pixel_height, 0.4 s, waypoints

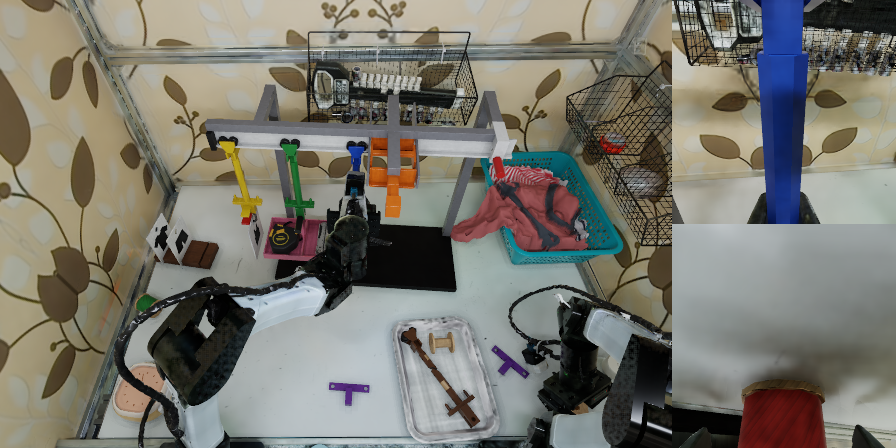R 452 853 199, 20 89 -41, 89 1 45, 78. L 28 602 566, 8 0 100, 100 0 -8, 14. Camera 881, -2 78 62, 100 2 0

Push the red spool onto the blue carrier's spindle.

R575413028500499500460 L355192279501499500486
